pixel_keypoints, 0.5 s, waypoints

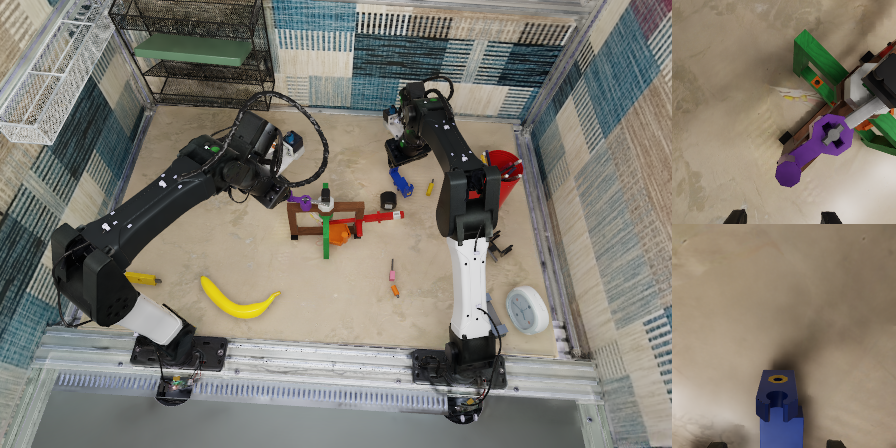R 168 -168 1094, -12 28 95, 91 -34 22, 44. L -120 -73 880, 31 12 94, 74 60 -32, 33. Camera 946, 2 -49 -87

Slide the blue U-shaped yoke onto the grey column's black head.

R572385536547420531570409533 L416430500454461499435438501
